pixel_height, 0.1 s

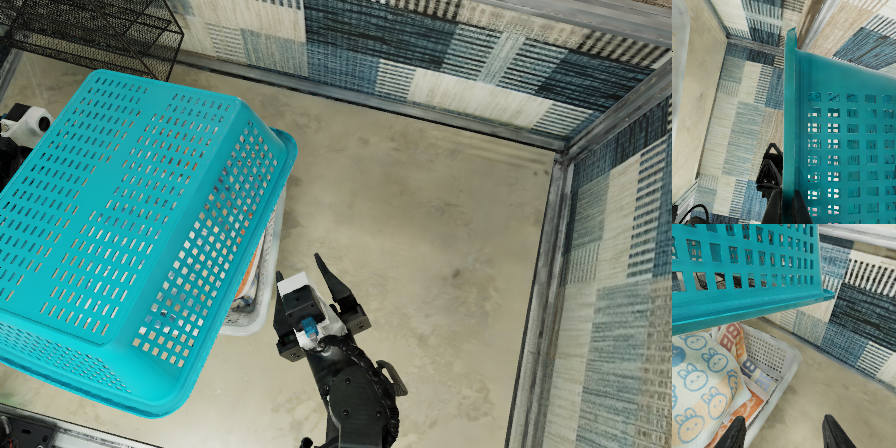R -40 563 70, -37 24 90, 91 -8 40, 48. L -326 564 200, 98 2 19, -3 -97 23, 6. Camera 866, 0 97 23, 100 0 0

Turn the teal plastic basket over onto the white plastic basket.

R314265269477497493501 L078158283519489500494
